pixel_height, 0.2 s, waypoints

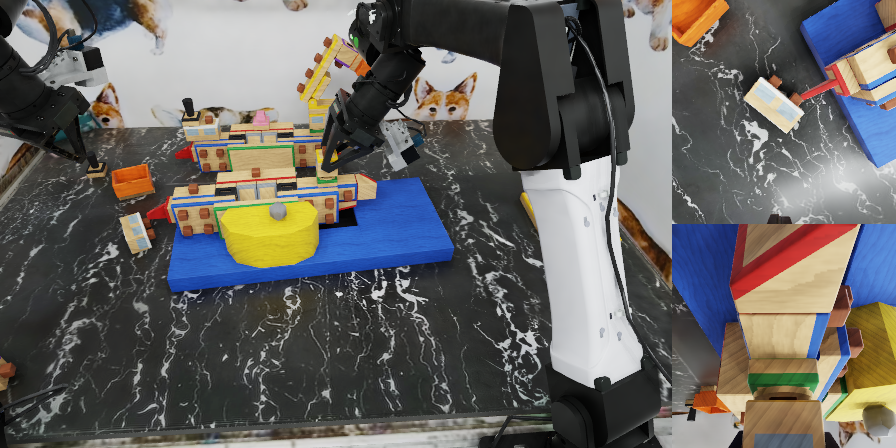R -11 368 561, -56 82 -6, 12 1 -99, 31. L -341 309 485, 15 95 28, 93 -5 -36, 0. Camera 505, 0 67 74, 100 0 0

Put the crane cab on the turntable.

R333173113495501492469 L077153195
